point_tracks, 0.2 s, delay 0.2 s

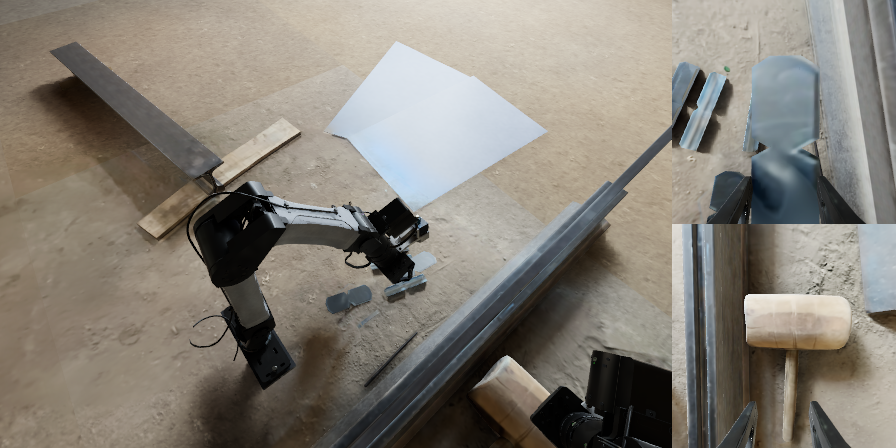R 336 293 500, 31 32 89, 64 63 -45, 39. L 158 112 823, 52 46 72, 49 54 -69, 48. Camera 902, 0 -57 -82
0: (595.1, 444.4, 0.393)
1: (546.5, 406.1, 0.513)
2: (584.1, 442.0, 0.487)
10: (380.6, 250.0, 0.736)
11: (410.5, 279.3, 0.799)
12: (393.1, 261.6, 0.846)

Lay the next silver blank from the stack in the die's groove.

0: (594.9, 444.1, 0.393)
1: (546.1, 405.7, 0.514)
2: (584.3, 442.2, 0.487)
10: (418.7, 239.9, 0.716)
11: (458.6, 270.6, 0.751)
12: (436.9, 263.0, 0.804)
